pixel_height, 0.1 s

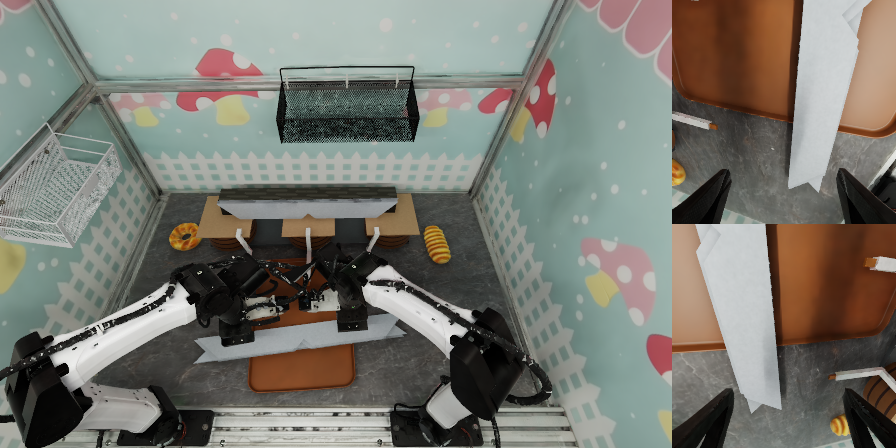R 32 772 363, -3 97 23, -10 -23 97, 87. L -215 764 328, 0 97 23, 16 23 -96, 86. Camera 894, 0 78 63, 100 0 0

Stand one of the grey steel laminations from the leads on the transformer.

R350315118489498496501 L240328120489502504501
